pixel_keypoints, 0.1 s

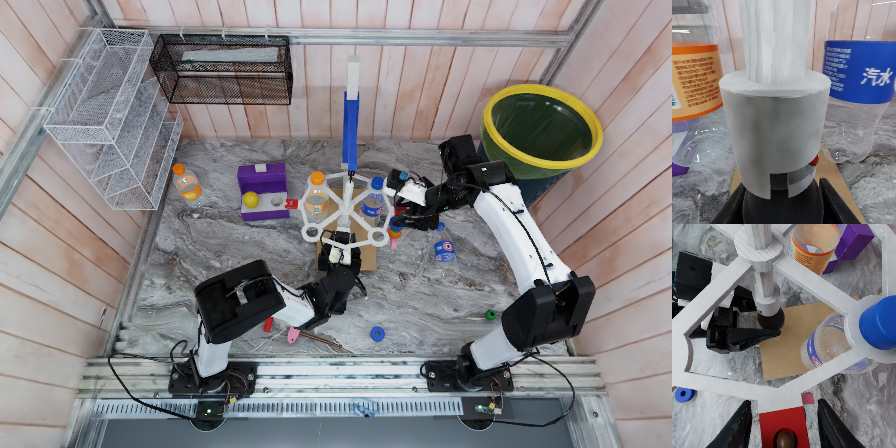R 142 -23 836, -66 26 70, 19 -85 50, 42. L 18 34 939, 13 -80 58, 99 13 -4, 44. Camera 947, 1 -50 -86

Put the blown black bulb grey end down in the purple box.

R607460500560504498563466502 L501581497518520495497516496
